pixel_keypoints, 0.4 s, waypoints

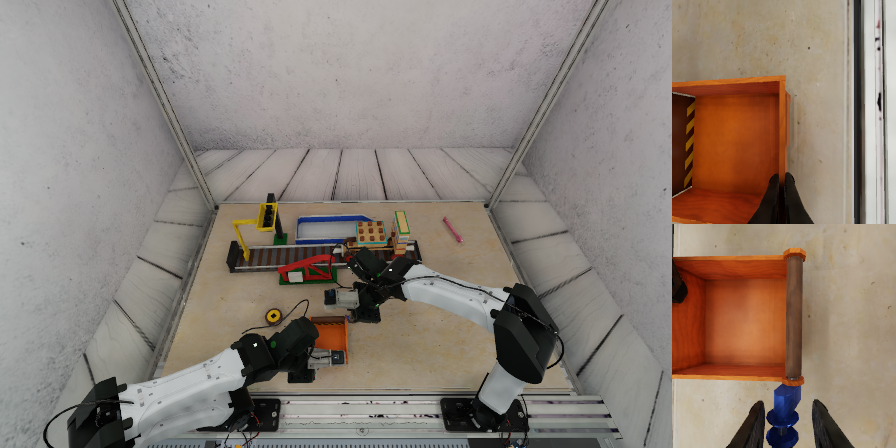R 43 248 805, -42 61 67, -5 -76 65, 33. L -44 355 767, 48 40 78, 2 88 -47, 4. Camera 880, -1 -66 -75

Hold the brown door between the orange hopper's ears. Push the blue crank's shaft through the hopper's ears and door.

R540602478519649476518617485 L456700500484717492484689505
